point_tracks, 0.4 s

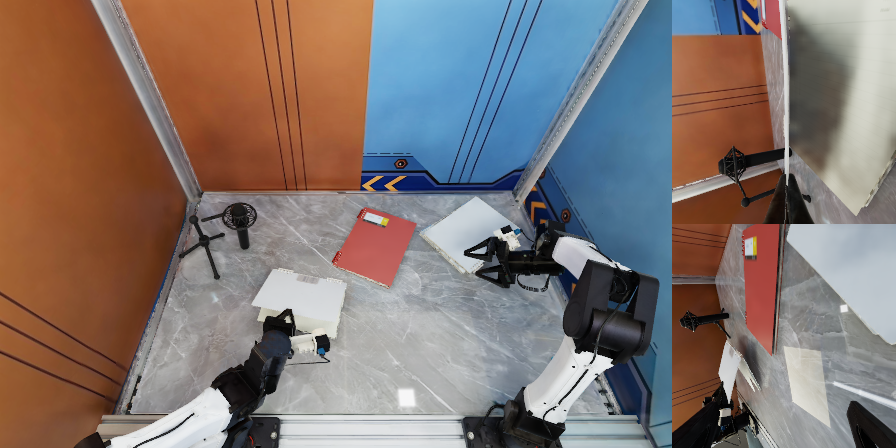R 373 106 910, -76 10 64, 54 65 54, 94. L -117 220 831, 14 -49 86, -7 86 50, 2. Camera 890, 0 -63 -77
0: (525.3, 262.4, 0.833)
1: (468.2, 250.8, 0.879)
2: (481.7, 275.6, 0.940)
10: (273.5, 354.0, 0.727)
11: (288.0, 316.9, 0.836)
12: (288.0, 310.5, 0.825)

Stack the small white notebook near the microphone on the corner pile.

0: (505.4, 269.5, 0.830)
1: (449.3, 264.2, 0.848)
2: (460.2, 287.4, 0.919)
10: (270.7, 365.9, 0.705)
11: (299.7, 331.6, 0.808)
12: (300.7, 325.7, 0.798)
